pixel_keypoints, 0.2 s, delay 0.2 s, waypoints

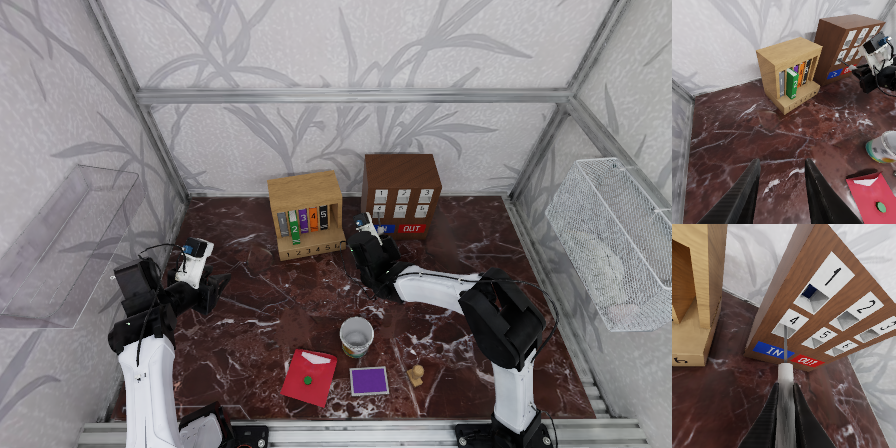R 123 37 957, 21 -46 86, 86 -34 -39, 16. L -261 111 765, 37 -28 89, 91 32 -27, 44. Camera 889, 0 -64 -77

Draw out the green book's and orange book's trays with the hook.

R536563509544527499548522502 L340614498395584498369567500
